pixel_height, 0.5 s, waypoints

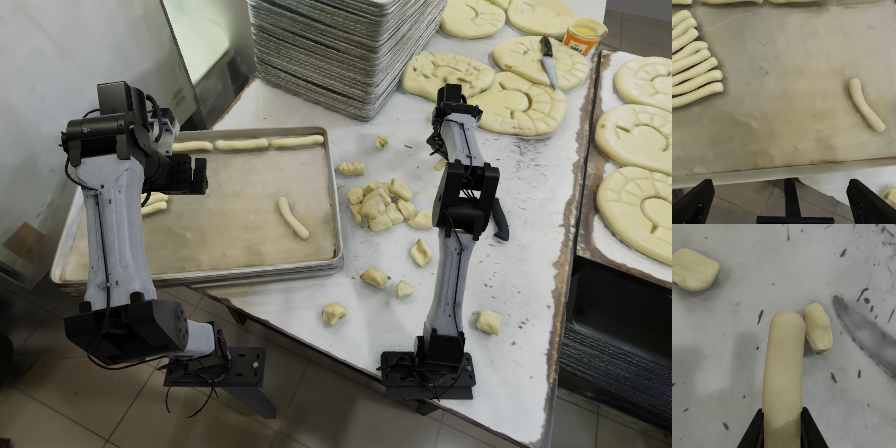R 339 784 731, 36 87 34, 67 1 -74, 24. L -288 574 448, 1 91 42, 100 -1 2, 95. Camera 867, 2 85 53, 100 -2 0

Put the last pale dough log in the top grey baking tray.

R450147120499499500498 L179184293
